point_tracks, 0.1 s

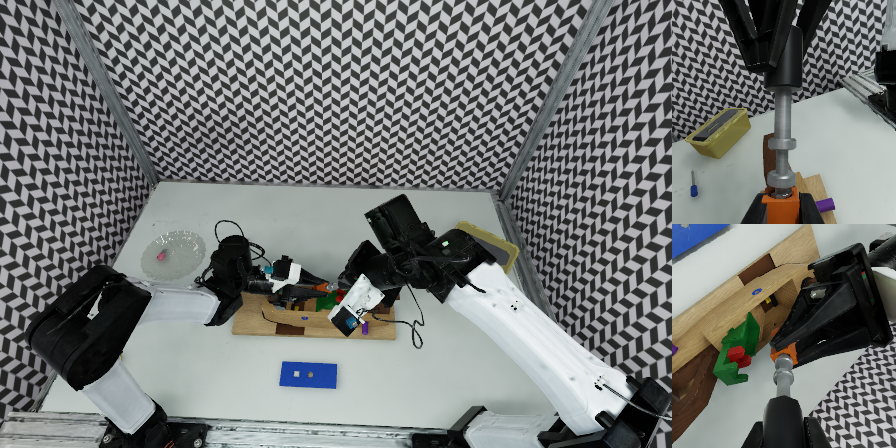R 25 106 651, -52 28 81, -69 -70 -20, 21. L -28 130 718, 99 11 -3, -11 91 -39, 18. Camera 817, 1 -65 -76
0: (391.4, 269.7, 0.554)
1: (357.0, 288.6, 0.655)
2: (341.9, 273.9, 0.647)
10: (264.2, 281.0, 0.721)
11: (321.2, 297.1, 0.710)
12: (323.6, 278.8, 0.725)

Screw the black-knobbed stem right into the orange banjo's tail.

0: (390.6, 271.0, 0.555)
1: (350.9, 287.5, 0.651)
2: (346.6, 277.5, 0.652)
10: (264.2, 281.0, 0.721)
11: (321.8, 292.8, 0.714)
12: (323.1, 283.1, 0.722)
